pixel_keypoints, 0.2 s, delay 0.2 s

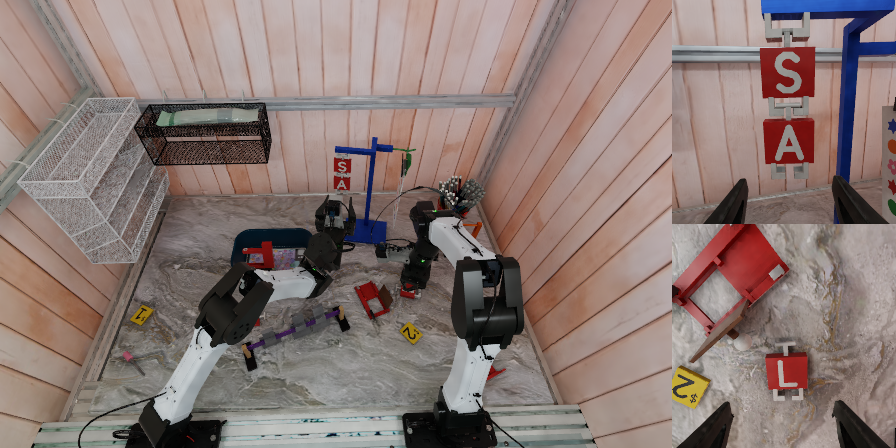R 203 147 931, -13 62 77, 28 -72 63, 72. L 9 -65 920, 14 -90 41, 99 11 -10, 60. Camera 893, 0 -64 -77

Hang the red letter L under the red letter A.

R584548516573607512577562516 L497525500518467500488463500
